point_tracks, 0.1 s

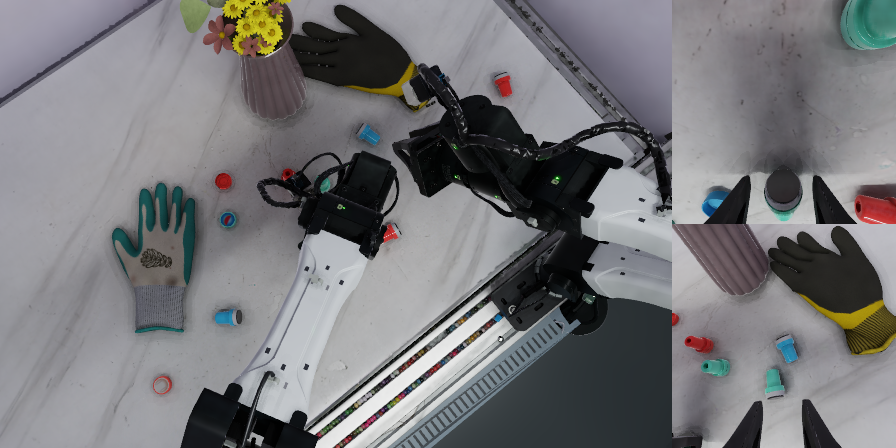R 102 -112 698, -51 -33 79, 80 -51 30, 31. L 3 38 757, -4 13 99, 81 -57 11, 47. Camera 773, 0 -18 -98
0: (471.5, 164.1, 0.603)
1: (395.2, 152.4, 0.691)
2: (422.7, 135.4, 0.706)
10: (342.7, 240.8, 0.638)
11: (356.0, 236.1, 0.761)
12: (320.1, 261.6, 0.753)

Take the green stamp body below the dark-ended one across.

0: (471.5, 164.1, 0.603)
1: (395.0, 152.5, 0.691)
2: (422.9, 135.3, 0.706)
10: (342.0, 238.5, 0.642)
11: (355.9, 233.8, 0.764)
12: (319.8, 259.7, 0.757)
